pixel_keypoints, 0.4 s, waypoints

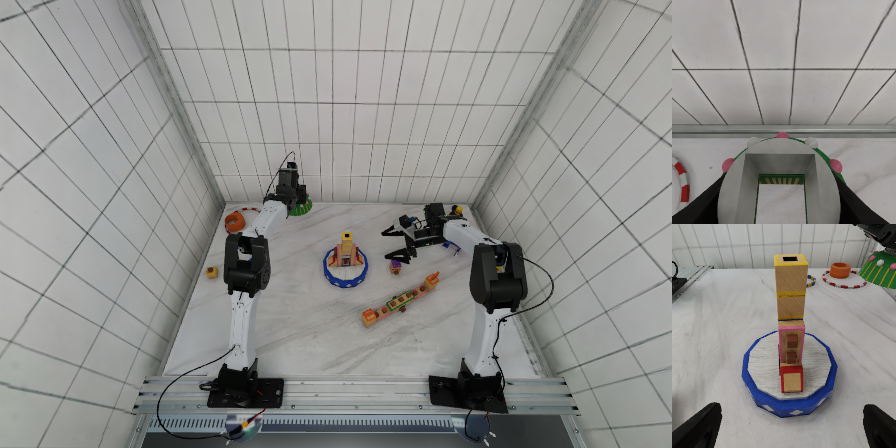R 171 69 912, -95 20 24, 1 -76 66, 91. L -158 -128 1053, 1 -28 96, 100 2 0, 52. Camera 893, 0 -65 -76

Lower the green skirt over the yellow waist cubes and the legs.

R587521500552553496549509503 L462446391471437404462438403
